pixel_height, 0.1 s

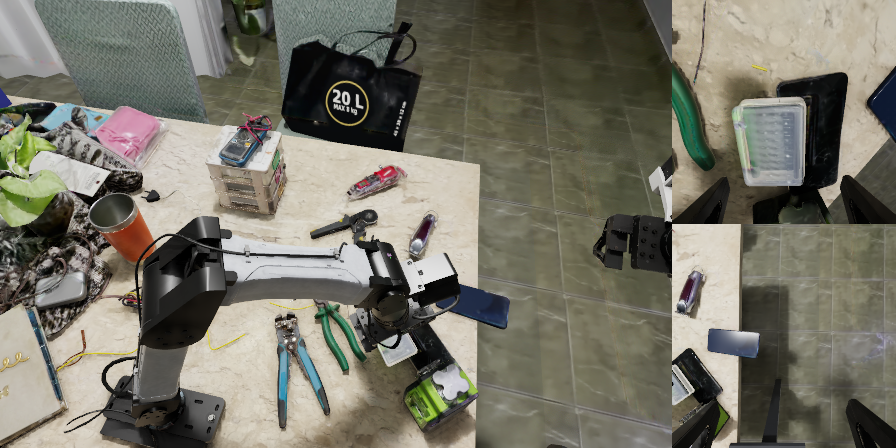R 412 474 302, 8 89 45, 98 1 -20, 95. L 106 702 295, 18 97 14, 90 -23 37, 83. Camera 778, 0 80 60, 100 0 0

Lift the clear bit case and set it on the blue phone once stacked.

R637256304 L393330066500500500501
